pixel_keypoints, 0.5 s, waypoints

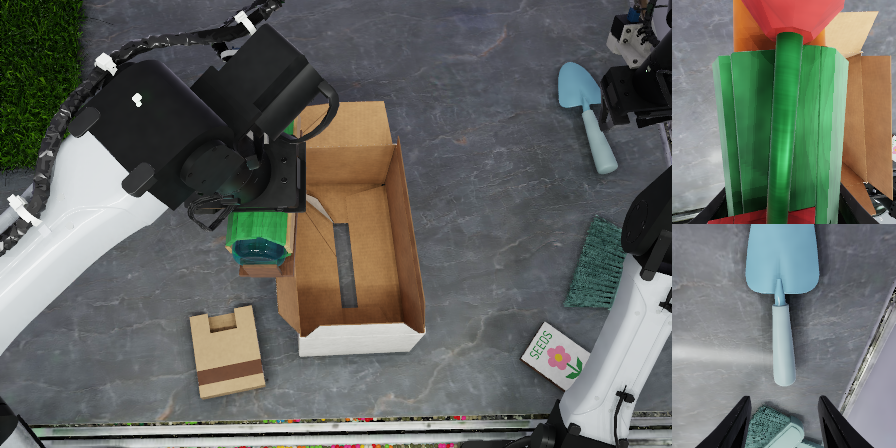R 393 -141 891, -4 36 93, 99 -11 9, 54. L -73 -38 658, 14 9 99, 99 -2 -13, 63. Camera 850, 5 -36 -93

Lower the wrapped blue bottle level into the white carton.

R830271500757350500812343500 L476439489524453492483462487
